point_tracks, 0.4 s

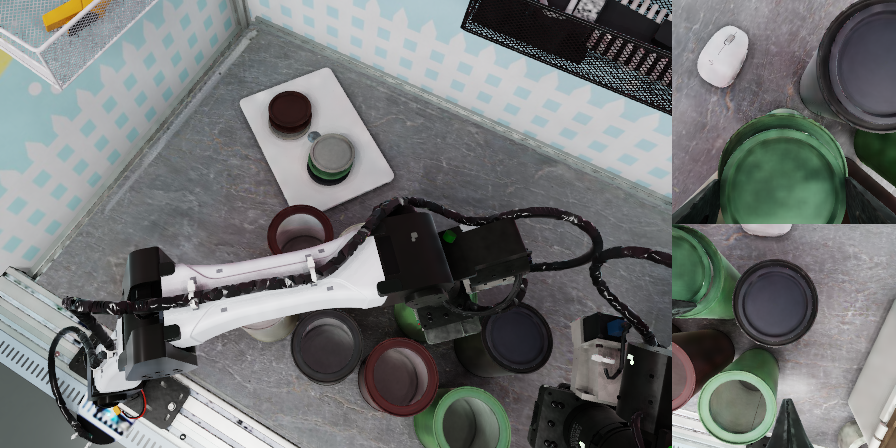R 252 204 501, 6 4 100, 98 19 -6, 0. L 154 97 610, 35 27 90, 22 91 -36, 87. Camera 762, 2 -37 -93
0: (612.9, 448.7, 0.381)
1: (543.9, 397.5, 0.501)
2: (561.3, 401.2, 0.500)
10: (432.2, 279.3, 0.502)
11: (456.7, 330.0, 0.591)
12: (433.6, 256.8, 0.629)

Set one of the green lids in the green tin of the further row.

0: (612.9, 448.7, 0.381)
1: (544.0, 397.5, 0.501)
2: (561.3, 401.3, 0.500)
10: (436.0, 281.0, 0.516)
11: (457.9, 329.5, 0.605)
12: (435.8, 260.1, 0.642)
